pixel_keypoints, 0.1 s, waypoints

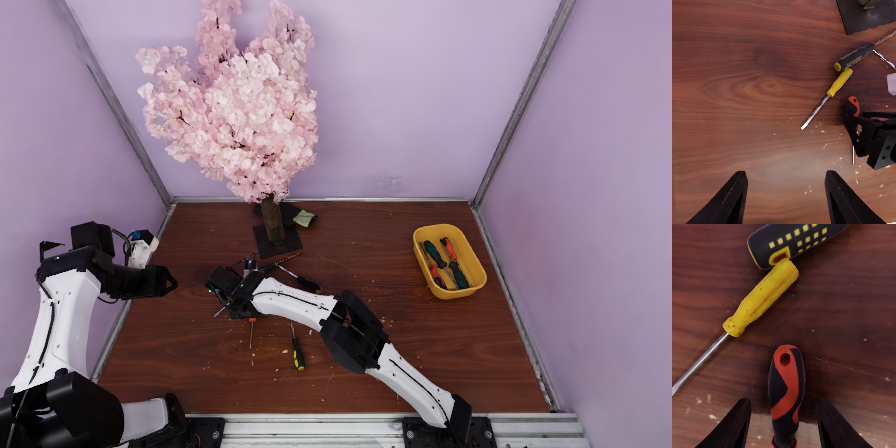R -234 231 907, -17 31 94, 98 0 17, 46. L -415 146 765, 17 28 95, 98 -11 -14, 55. Camera 860, 0 -66 -75

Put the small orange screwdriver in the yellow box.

R413615520407622518426621516 L286583500342590500311594500
